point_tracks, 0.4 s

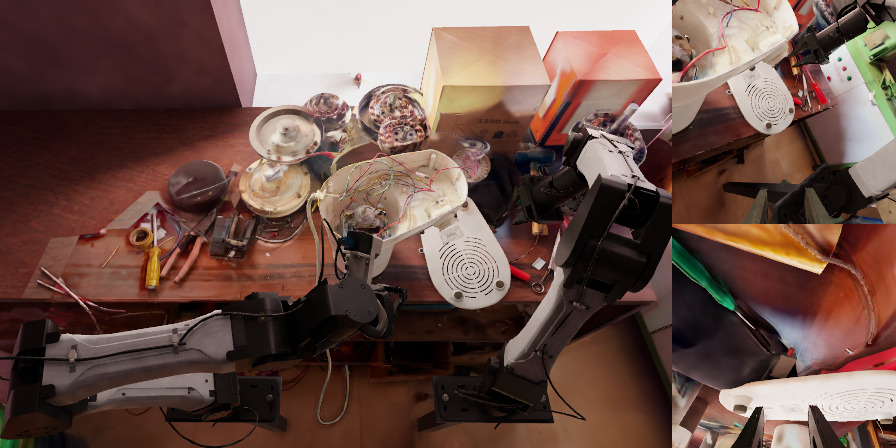R 392 -19 889, -27 39 88, 9 92 -38, 31. L 92 110 641, 71 -16 69, 70 3 -71, 27. Camera 858, -2 -50 -87
0: (556.5, 189.8, 0.783)
1: (512.3, 204.8, 0.898)
2: (518.4, 226.1, 0.879)
10: (341.4, 318.2, 0.558)
11: (406.8, 296.2, 0.624)
12: (382.8, 291.7, 0.658)

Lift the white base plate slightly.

0: (548.7, 194.8, 0.802)
1: (506.0, 208.9, 0.916)
2: (510.3, 229.4, 0.896)
10: (349.0, 332.9, 0.563)
11: (413.6, 306.9, 0.627)
12: (390.6, 304.7, 0.661)
